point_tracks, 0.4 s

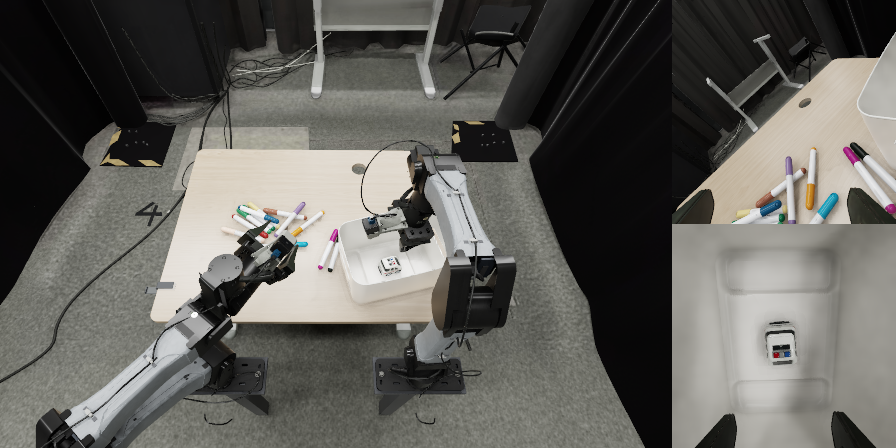R 151 33 860, -20 54 82, -25 -83 49, 57. L -120 28 788, 46 -64 62, 71 68 19, 78. Camera 902, 1 -55 -83
0: (419.3, 208.7, 0.762)
1: (405.5, 252.3, 0.840)
2: (394.4, 224.5, 0.879)
10: (247.4, 277.7, 0.714)
11: (297.3, 252.2, 0.797)
12: (264.1, 221.6, 0.779)

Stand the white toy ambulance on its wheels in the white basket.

0: (424.2, 200.7, 0.739)
1: (409.5, 244.5, 0.823)
2: (398.0, 215.3, 0.858)
10: (247.6, 277.6, 0.715)
11: (297.5, 252.2, 0.798)
12: (264.2, 221.7, 0.780)
